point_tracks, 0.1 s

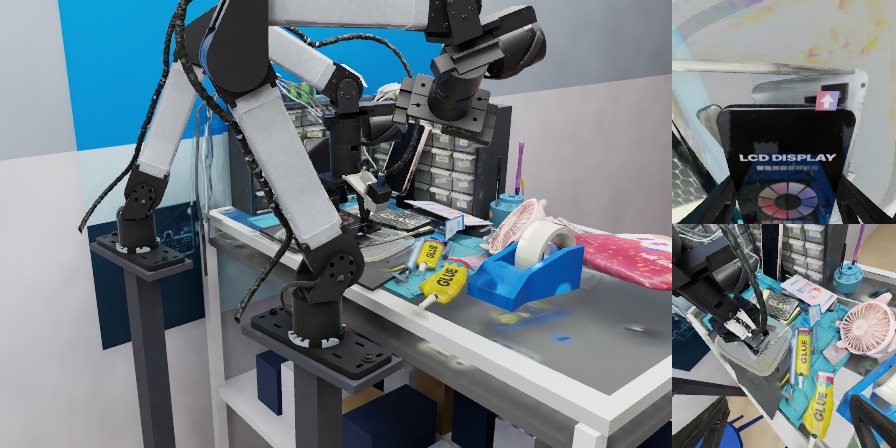R 147 -131 924, -1 33 95, 96 26 -7, 92. L 23 -9 1194, 4 94 34, -82 22 -53, 72. Camera 405, 0 -95 -31
0: (453.6, 89.4, 0.810)
1: (400.1, 123.5, 0.928)
2: (476.2, 142.7, 0.919)
10: (345.9, 156.3, 1.154)
11: (327.5, 224.9, 1.170)
12: (367.9, 214.0, 1.219)

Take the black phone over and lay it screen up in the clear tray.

0: (453.6, 89.4, 0.810)
1: (399.9, 123.5, 0.928)
2: (476.4, 142.8, 0.919)
10: (342.8, 159.2, 1.154)
11: (324.6, 226.5, 1.171)
12: (360.3, 218.3, 1.215)
